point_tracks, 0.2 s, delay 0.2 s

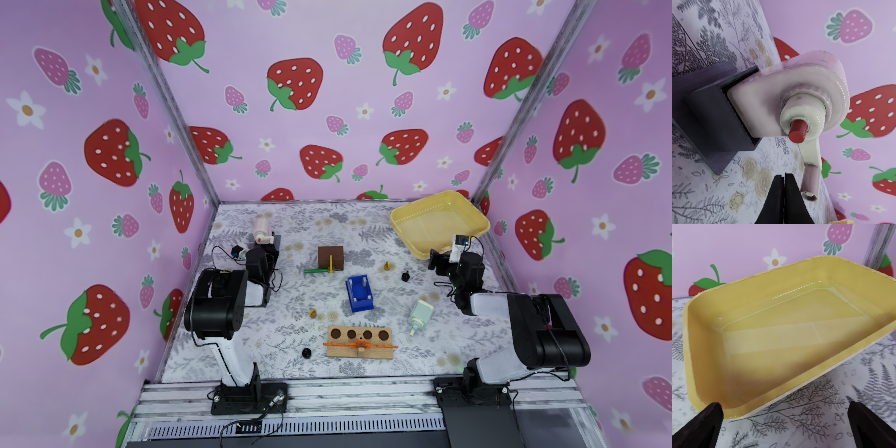R 380 103 963, 4 -46 89, 99 11 1, 90. L -233 82 999, -1 -52 85, 35 -80 -49, 0. Camera 911, 0 -64 -77
0: (458.4, 275.3, 0.857)
1: (430.5, 252.0, 0.962)
2: (461.9, 255.5, 0.964)
10: (263.8, 269.0, 0.897)
11: (271.7, 244.7, 0.994)
12: (270.3, 248.9, 1.004)

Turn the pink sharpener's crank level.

10: (263.3, 267.1, 0.894)
11: (270.9, 242.7, 0.991)
12: (269.7, 246.9, 1.001)
